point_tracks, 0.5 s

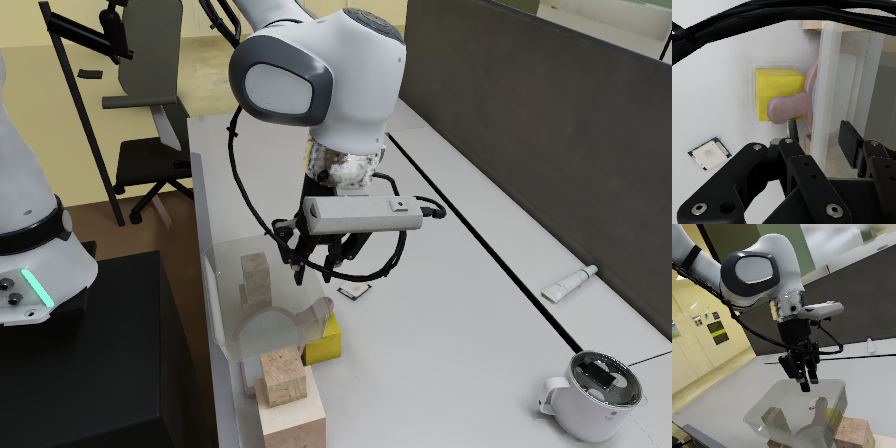R -33 73 630, -20 82 54, -93 2 -37, 40. Camera 607, 1 -80 -60
0: (329.0, 204.6, 0.565)
1: (332.4, 273.5, 0.641)
2: (292.9, 276.1, 0.619)

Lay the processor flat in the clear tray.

0: (332.3, 155.2, 0.534)
1: (337.4, 233.4, 0.611)
2: (293.8, 236.2, 0.586)
